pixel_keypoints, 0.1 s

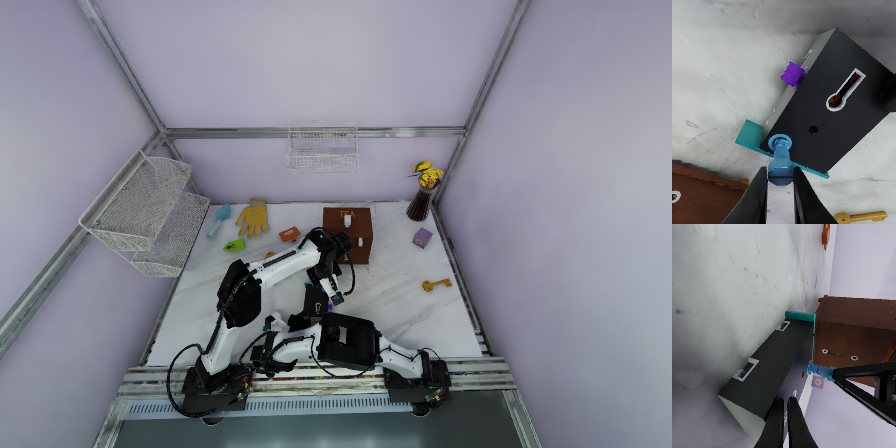R -101 306 847, 22 -42 88, 10 -89 -45, 2. L -40 211 874, -1 63 78, -89 35 -30, 19. Camera 904, 0 -63 -78

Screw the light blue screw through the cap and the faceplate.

R459681519472646521473635518 L487564495485590498493585494
